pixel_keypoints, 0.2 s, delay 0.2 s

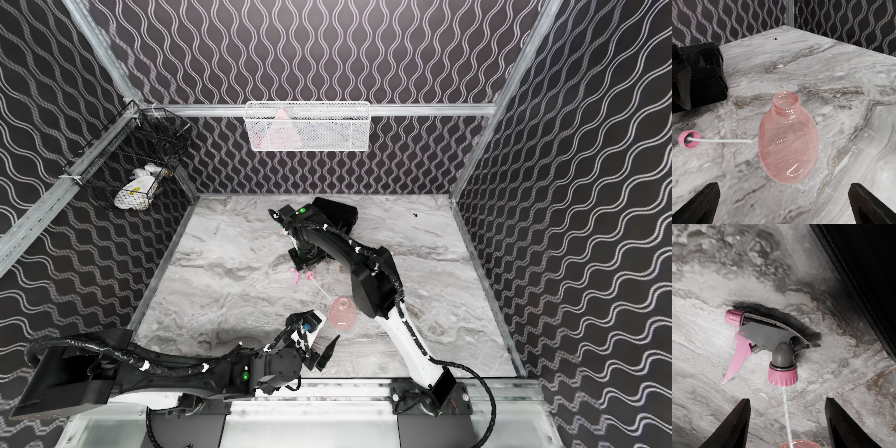R -88 136 823, -2 61 79, 87 -38 32, 53. L -36 270 658, 61 -31 73, 75 54 -39, 92. Camera 799, 0 -63 -78

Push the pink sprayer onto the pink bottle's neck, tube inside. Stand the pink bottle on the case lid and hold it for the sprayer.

R471532499465567502482555497 L454700492505675485472628494
